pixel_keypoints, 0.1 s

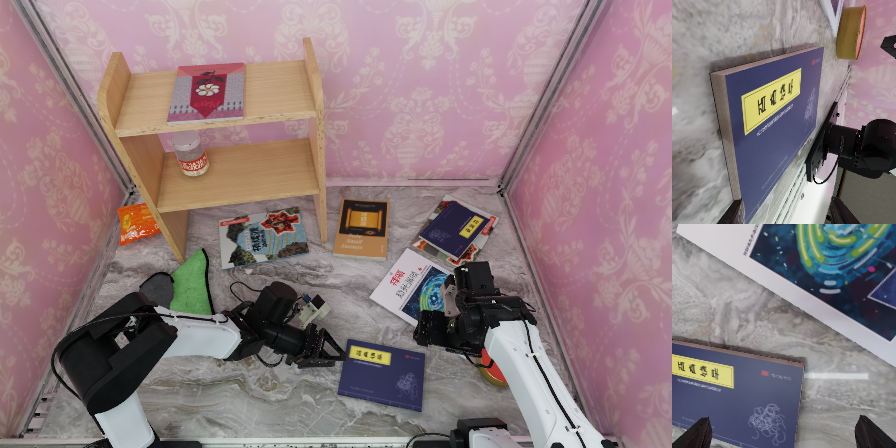R 204 238 809, -23 41 88, 96 25 13, 77. L -2 285 830, 86 44 25, 46 -49 -74, 49. Camera 877, 0 -63 -78

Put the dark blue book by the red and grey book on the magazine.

R615674502558677492604701500 L449669500508693497491707503
